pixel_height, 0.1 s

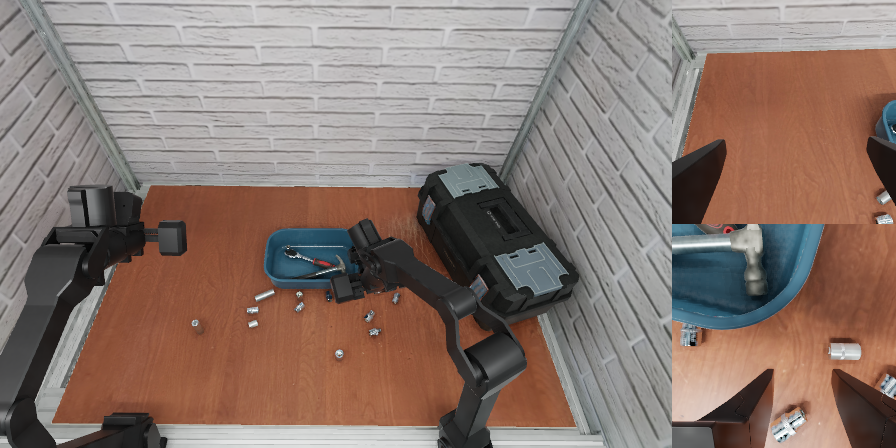R 86 820 461, -7 95 29, 96 -1 27, 35. L -360 602 467, 1 64 77, 100 1 -1, 86. Camera 883, 1 78 63, 100 -1 0

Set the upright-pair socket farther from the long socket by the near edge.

R381284064490500497501 L151230281500500500500
